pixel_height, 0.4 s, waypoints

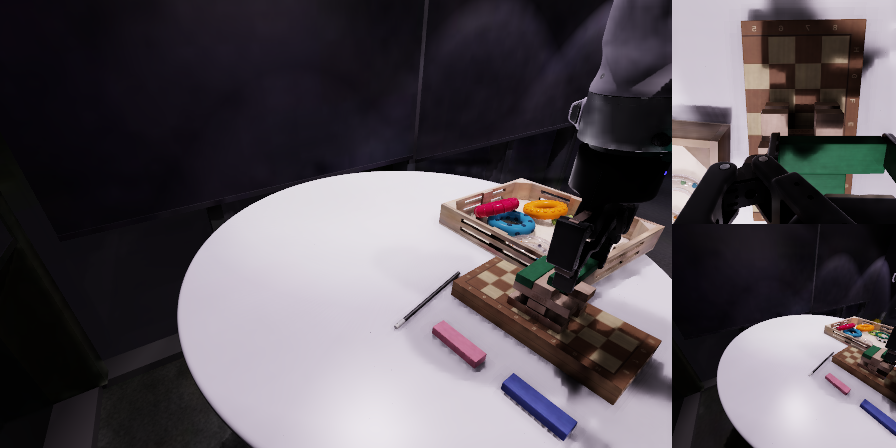R 295 270 323, 3 100 -1, -85 2 -53, 74. Camera 387, -2 49 87, 100 4 0

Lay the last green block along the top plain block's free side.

R593285101500499503475
